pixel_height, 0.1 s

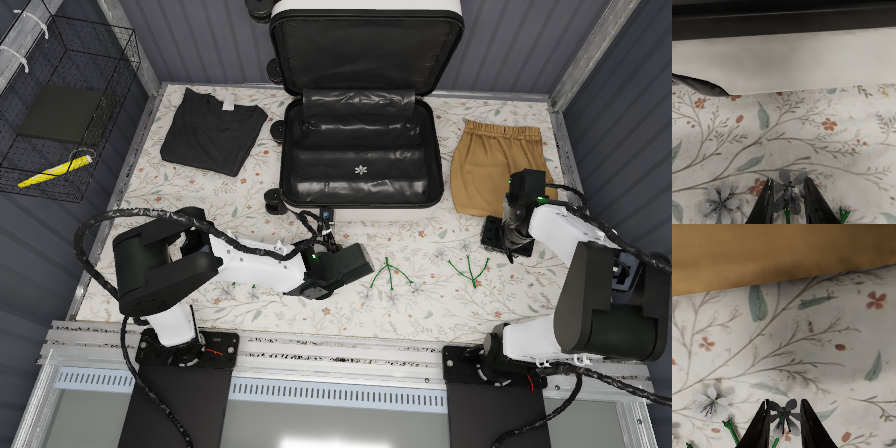R 361 828 387, 7 97 23, 95 0 -31, 21. L -20 821 373, 4 72 69, 100 1 -7, 22. Camera 862, 0 88 47, 100 0 0

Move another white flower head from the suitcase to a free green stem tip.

R495244034501501499497 L325250039500500501496
